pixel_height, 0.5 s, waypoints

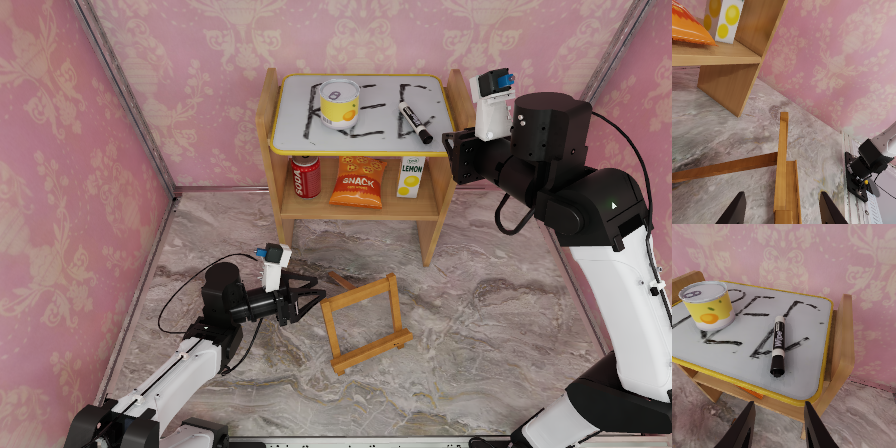R 191 379 487, -28 32 91, 95 -1 30, 36. L -42 667 381, 93 11 34, 35 -46 -82, 51. Camera 882, 0 77 63, 100 0 0

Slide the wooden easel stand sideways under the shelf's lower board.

R458137503500500500500 L328319137501500499499
